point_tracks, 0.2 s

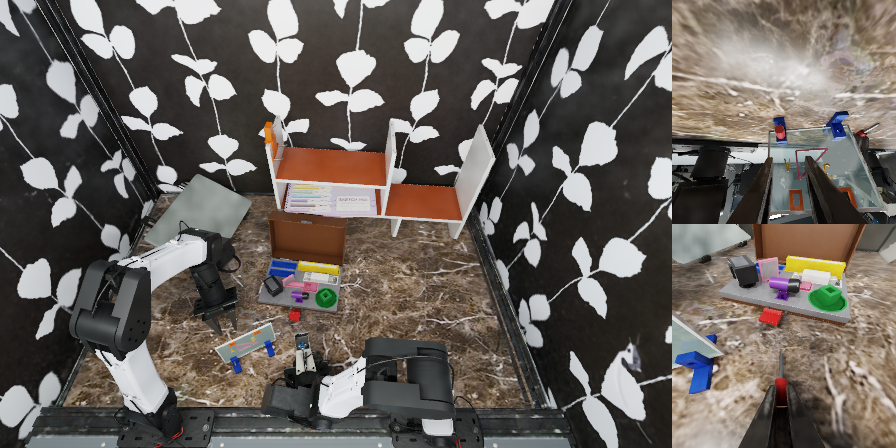R -81 329 854, -16 -34 93, 98 -13 12, 12. L -273 261 837, 21 91 37, 93 -30 23, 34. Camera 882, 2 -65 -76
0: (308.4, 389.7, 0.743)
1: (298.3, 353.3, 0.852)
2: (310.7, 351.1, 0.856)
10: (210.8, 288.1, 0.793)
11: (237.8, 324.2, 0.843)
12: (216.4, 332.2, 0.831)

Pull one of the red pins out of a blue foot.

0: (308.4, 389.7, 0.743)
1: (300.6, 352.9, 0.853)
2: (308.4, 351.5, 0.855)
10: (207.0, 290.8, 0.791)
11: (234.5, 327.0, 0.840)
12: (212.8, 336.1, 0.824)
